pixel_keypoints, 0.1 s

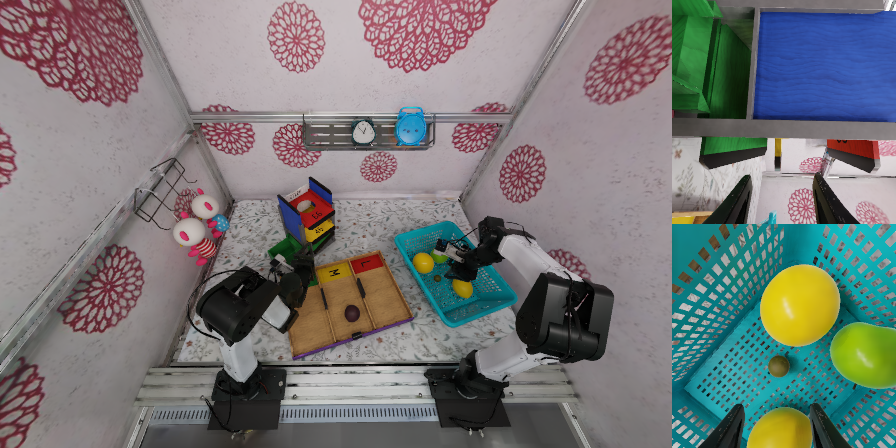R 394 160 784, -29 47 83, 49 -68 56, 50. L -92 92 792, 18 -75 64, -1 -65 -76, 48. Camera 800, 0 -64 -77

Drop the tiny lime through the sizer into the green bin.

R639553508610580511614560503 L464586500473530495475548505
